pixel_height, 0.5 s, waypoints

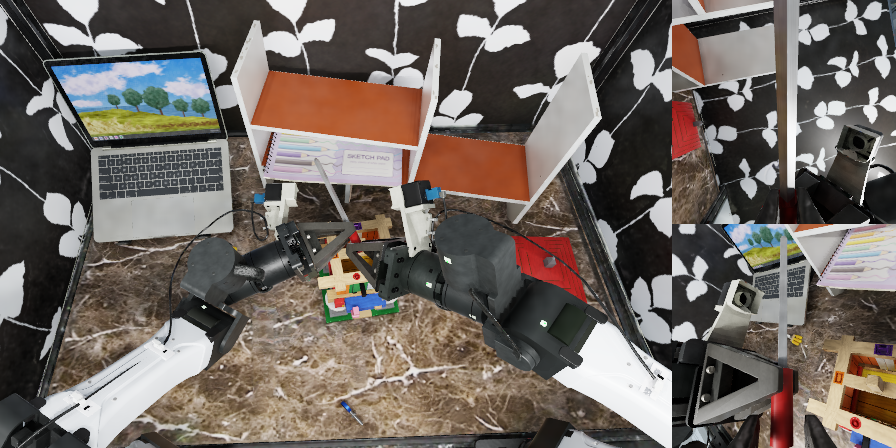R 38 517 250, -71 44 54, 69 59 43, 30. L 18 514 277, 91 -14 39, -6 -98 -21, 12. Camera 818, 0 87 49, 100 -1 0

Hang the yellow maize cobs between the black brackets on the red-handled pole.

R361247306501500501501 L347231304500500500488
